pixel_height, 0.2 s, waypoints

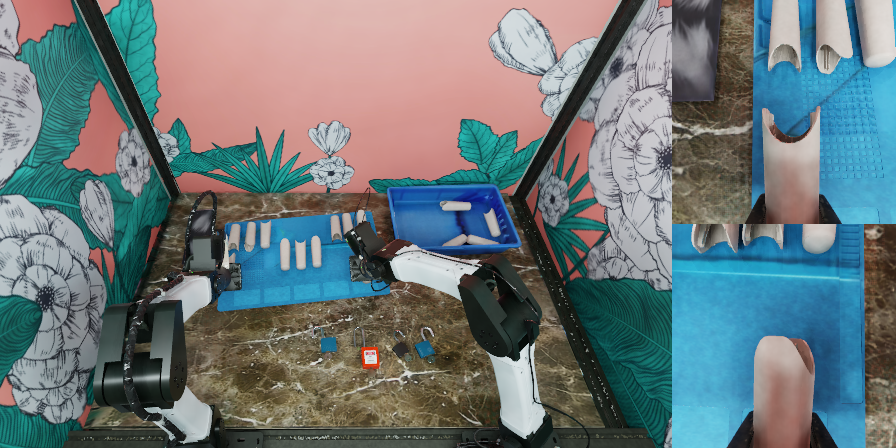R 85 841 539, -8 86 50, 99 3 12, 28. L -274 826 508, -6 80 60, 100 1 9, 27. Camera 891, 1 77 64, 100 -1 0

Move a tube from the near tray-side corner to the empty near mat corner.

R362262069506500505481 L227273069501500500482
